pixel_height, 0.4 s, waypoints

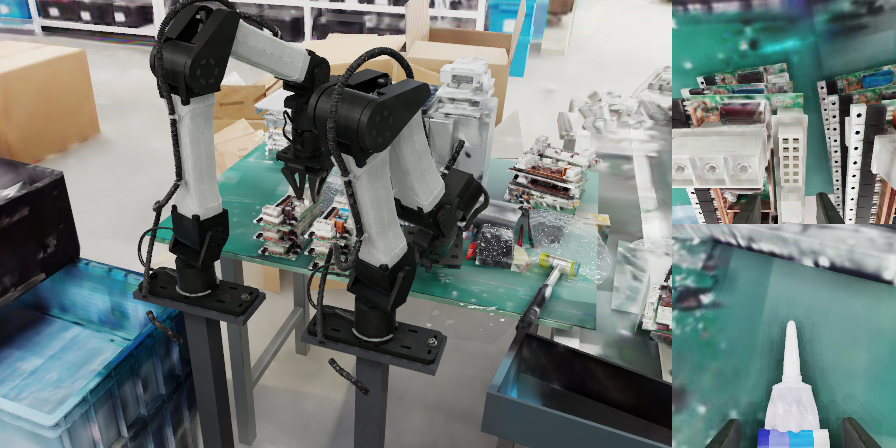R 172 622 982, 5 72 69, 100 1 -8, 56. L -52 543 1076, 0 100 2, 89 1 -46, 31. Camera 638, 0 49 87, 100 0 0

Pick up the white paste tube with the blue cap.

R428257016500501500494 L308195095500500500499
